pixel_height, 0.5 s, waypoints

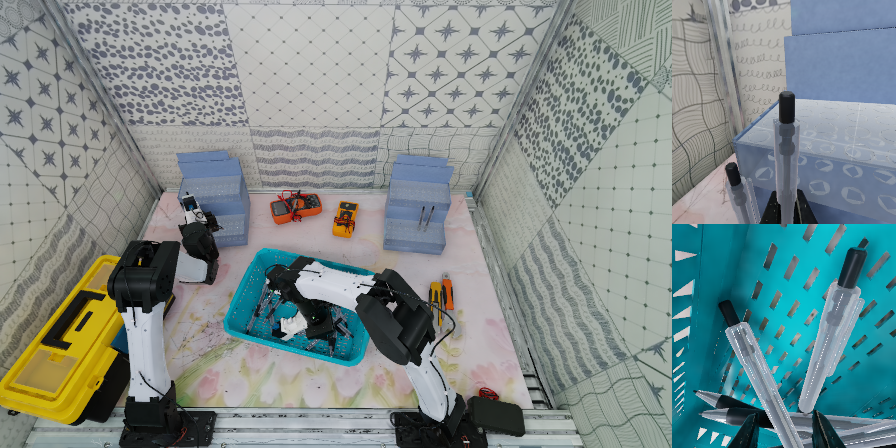R -21 850 330, 25 96 -9, -19 13 97, 32. L -432 766 680, -45 -4 89, 89 6 45, 9. Camera 888, 0 78 63, 100 -1 0

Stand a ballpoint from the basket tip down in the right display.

R326330047500500500468 L195212110501500500515
